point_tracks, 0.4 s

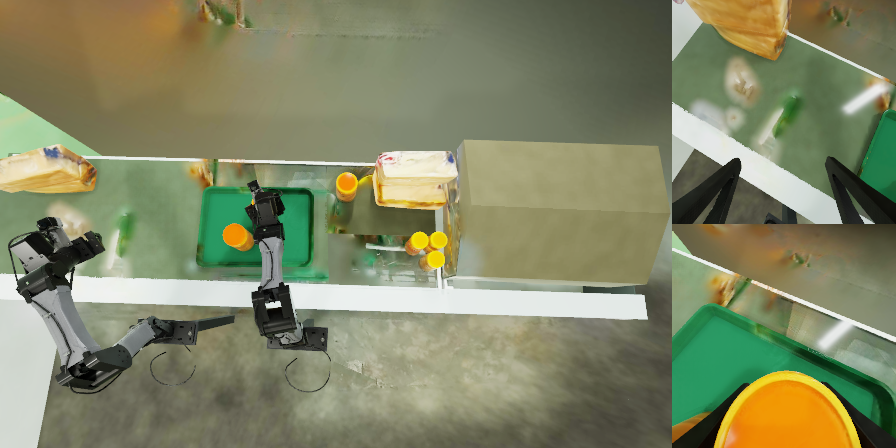R -257 -80 1202, -32 -47 82, 90 -43 11, 73. L -756 59 1022, -27 -31 91, 89 -44 11, 92. Camera 1262, 1 -22 -98
0: (268.3, 216.6, 1.103)
1: (250.5, 206.9, 1.197)
2: (274.9, 195.6, 1.207)
10: (64.2, 260.1, 0.913)
11: (100.7, 235.5, 1.029)
12: (64.2, 252.3, 1.016)

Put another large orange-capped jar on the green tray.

0: (268.9, 218.1, 1.095)
1: (248.6, 209.8, 1.189)
2: (278.2, 196.2, 1.201)
10: (64.1, 260.0, 0.913)
11: (100.6, 235.5, 1.029)
12: (64.2, 252.2, 1.016)
